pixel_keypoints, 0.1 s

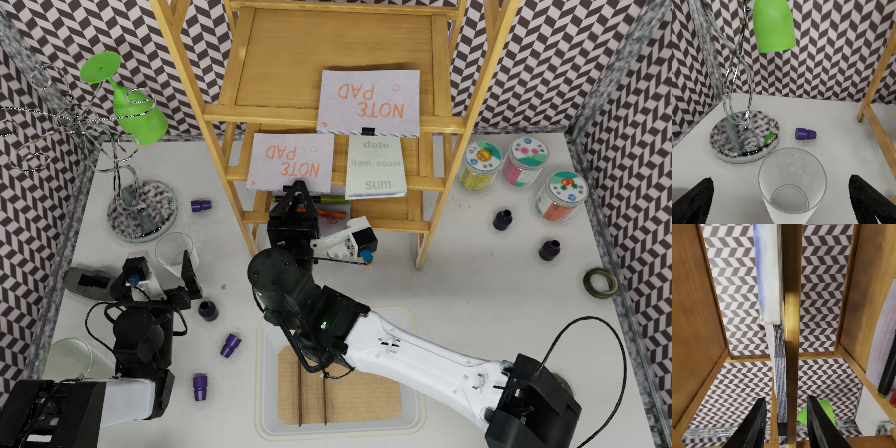R -53 -43 726, 6 -86 51, 1 52 86, 31. L -319 68 889, -15 -80 58, 99 -15 5, 95. Camera 941, -1 -47 -88

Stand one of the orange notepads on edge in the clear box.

R458561501463438503465464496
